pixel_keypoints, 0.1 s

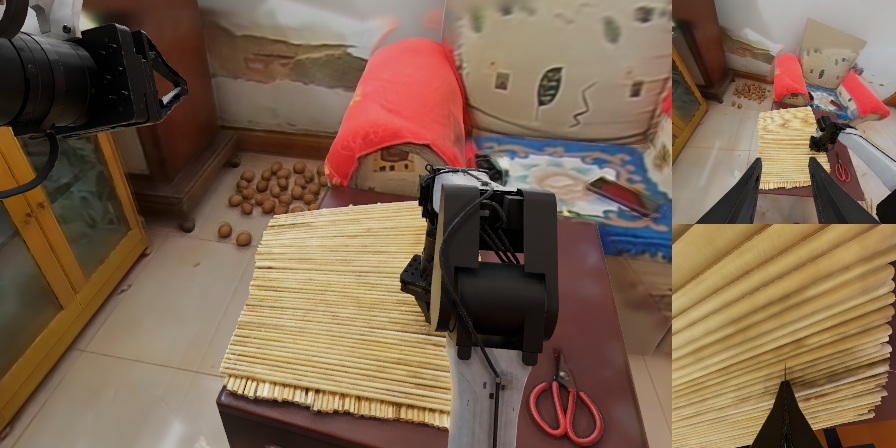R 155 150 757, -1 81 59, 86 31 -40, 1. L -162 -116 409, 30 -20 93, 94 -8 -32, 50. Camera 631, 0 -77 -63

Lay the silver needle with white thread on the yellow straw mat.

R606540481591620487600625489 L194286500353293498285314502
